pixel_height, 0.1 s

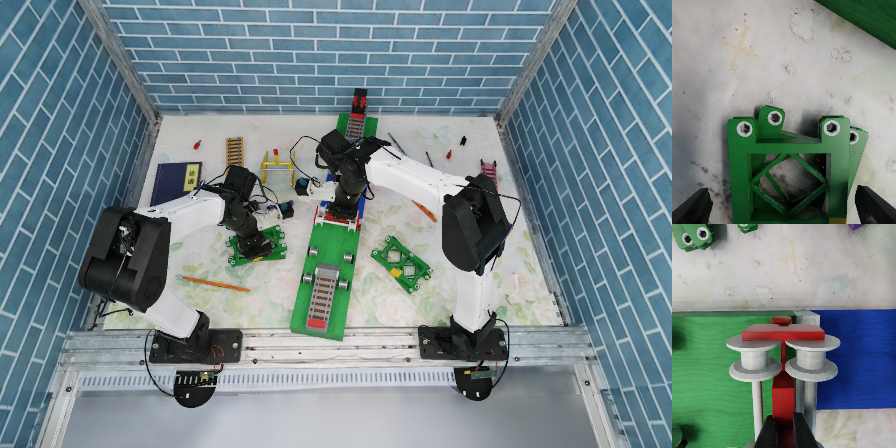R 22 778 471, -22 98 5, 18 -1 98, 12. L -168 848 438, 29 95 14, 35 4 -94, 92. Camera 890, 2 87 49, 100 -2 0

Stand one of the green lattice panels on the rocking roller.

R337214112500500500488 L265240030497500500501
